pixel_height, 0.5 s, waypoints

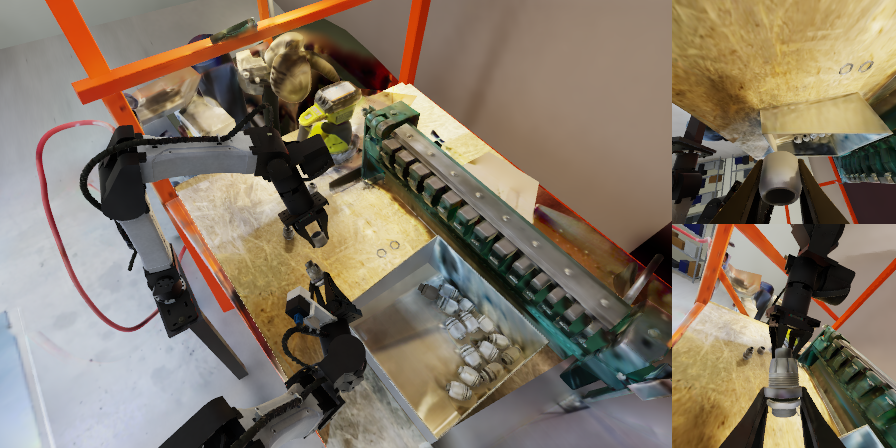R -24 670 316, -26 1 97, 80 -56 22, 30. L -32 710 439, 39 84 -37, 84 -17 51, 32. Camera 875, 1 83 56, 100 -1 0

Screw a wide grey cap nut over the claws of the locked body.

R321282205500500500470 L300245241470510466468
